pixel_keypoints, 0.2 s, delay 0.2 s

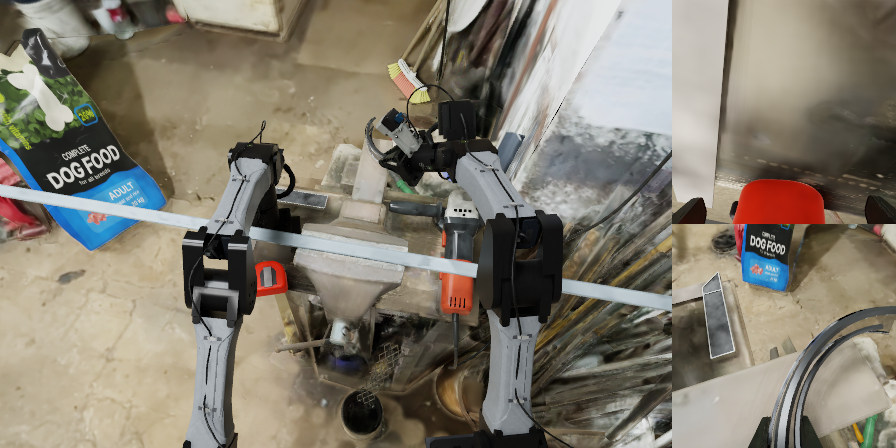R 107 -136 972, -68 -6 73, 52 -75 42, 17. L -142 55 983, 0 70 72, 99 -8 7, 92. Camera 906, -1 -50 -87

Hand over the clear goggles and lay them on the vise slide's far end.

R595409509544426508555401513 L429499509462563496407571491
